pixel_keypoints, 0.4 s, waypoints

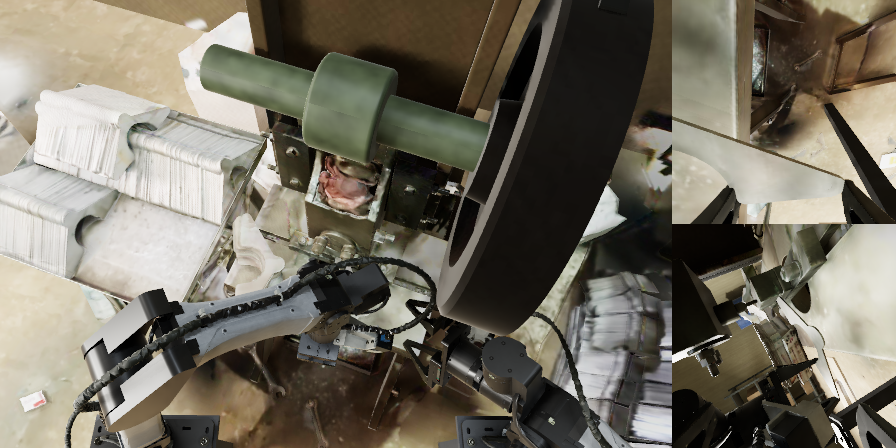R 125 169 800, -71 -39 59, 4 81 58, 93. L -22 203 861, -3 44 90, -20 88 -44, 66. Camera 895, 1 -45 -90

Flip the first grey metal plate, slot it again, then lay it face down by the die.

R638714500577615500573686500 L458684463456742467474681462
